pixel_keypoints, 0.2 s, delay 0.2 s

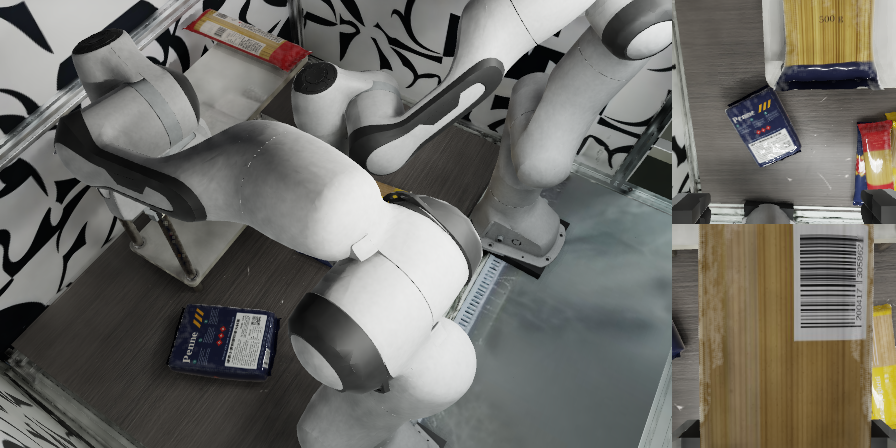R -12 -72 1091, 7 54 84, 56 -72 42, 67. L -267 -48 919, 13 66 74, 54 -67 50, 78. Camera 1177, -2 -53 -84

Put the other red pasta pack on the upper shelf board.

R485339443479431446503388447 L347423525387465526352526530
